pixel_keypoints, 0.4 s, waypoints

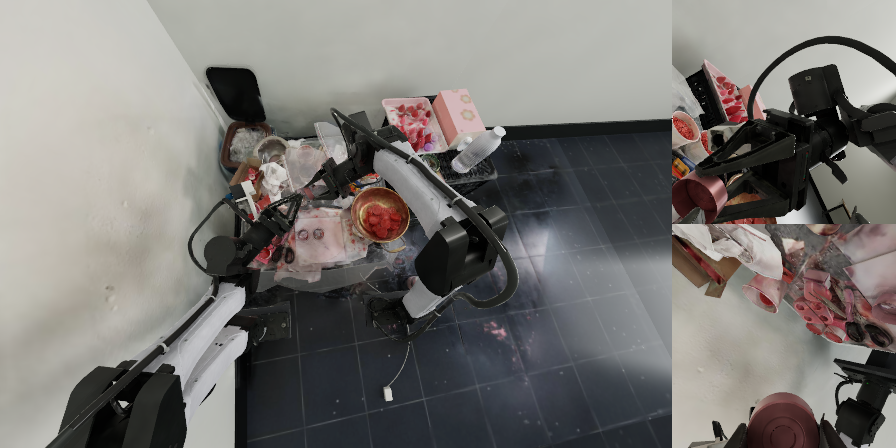R -64 -90 526, -82 34 46, 53 77 35, 36. L -99 -62 461, 66 -74 12, 35 16 -92, 75. Camera 654, 5 -29 -96

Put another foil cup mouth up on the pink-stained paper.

R521425476473441439482466429 L425521525463468540458468523
